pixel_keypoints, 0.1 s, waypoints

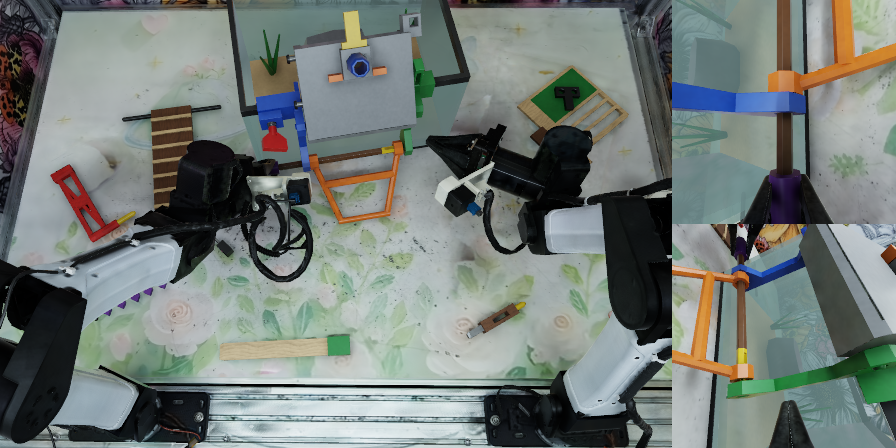R 151 -124 811, -88 -40 26, 8 -66 -75, 0. L -107 -87 855, 43 -44 79, 13 89 43, 20. Camera 844, -2 -34 -94

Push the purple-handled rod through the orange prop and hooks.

R673411524596382513598370511 L391464500435428495434410505
